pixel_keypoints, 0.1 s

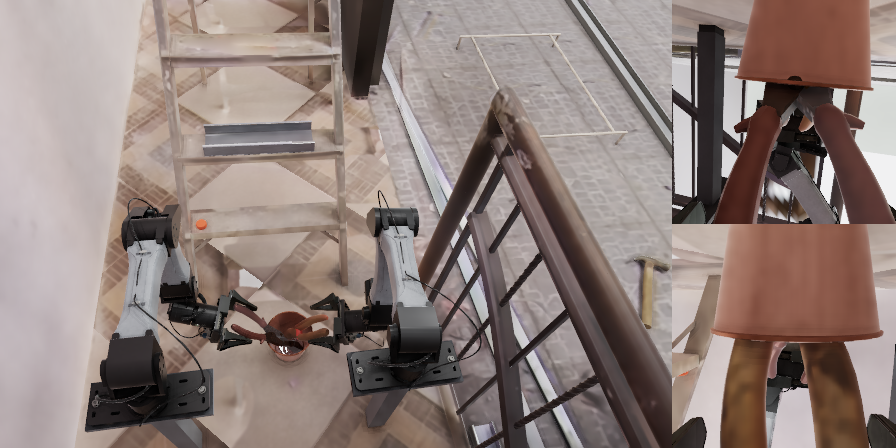R -58 261 1226, -97 12 21, -1 83 -55, 91. L -217 253 1194, 94 24 25, 1 -75 66, 91. Camera 1310, 7 -57 -82

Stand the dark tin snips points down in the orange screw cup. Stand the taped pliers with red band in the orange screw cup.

R528630476483603479481670478 L361619475414602480407666476
